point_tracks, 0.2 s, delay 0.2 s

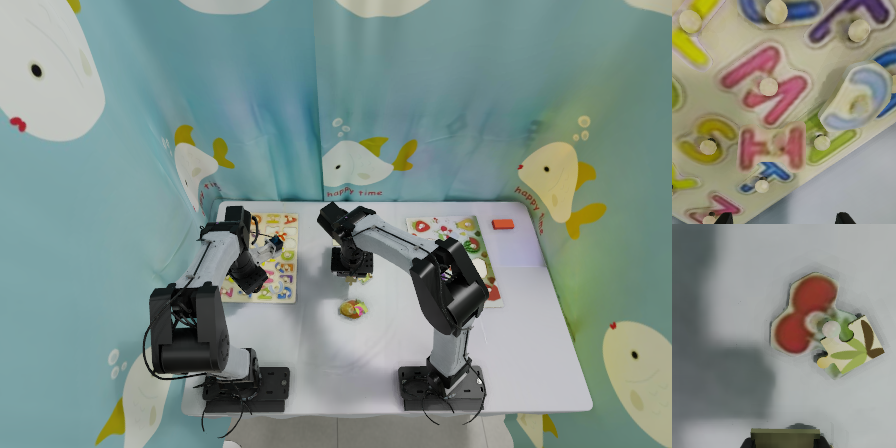R 40 133 932, 0 54 84, 100 4 -3, 27. L -221 152 917, 0 53 85, 71 60 -38, 50. Camera 930, 0 -52 -85
0: (353.0, 253.1, 0.831)
1: (342.4, 273.9, 0.933)
2: (360.2, 274.7, 0.931)
10: (240.3, 262.3, 0.815)
11: (259.4, 291.6, 0.904)
12: (242.7, 273.8, 0.930)

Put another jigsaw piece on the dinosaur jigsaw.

0: (352.6, 243.4, 0.843)
1: (345.0, 265.8, 0.943)
2: (356.9, 264.9, 0.945)
10: (240.3, 262.4, 0.815)
11: (259.2, 291.4, 0.904)
12: (242.8, 273.9, 0.930)
